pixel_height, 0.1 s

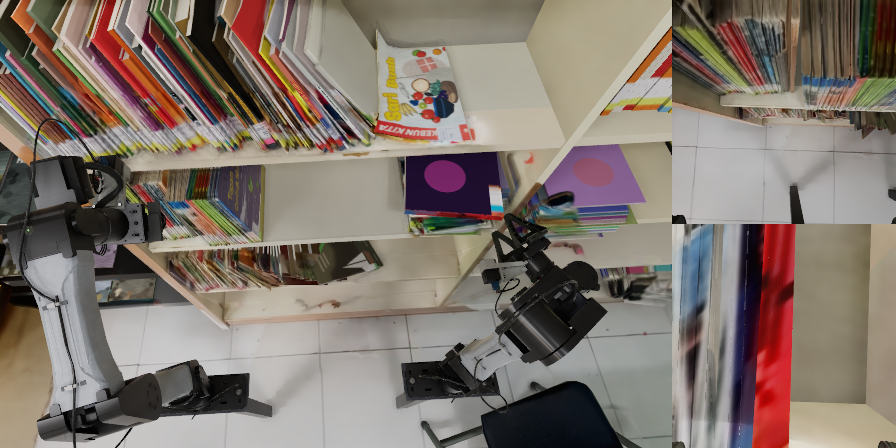R 360 793 402, -50 -1 86, -4 -100 -3, 86. L -380 647 343, -4 86 51, 100 0 8, 92. Camera 962, -1 89 46, 100 2 0

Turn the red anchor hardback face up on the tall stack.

R503229167498499503499
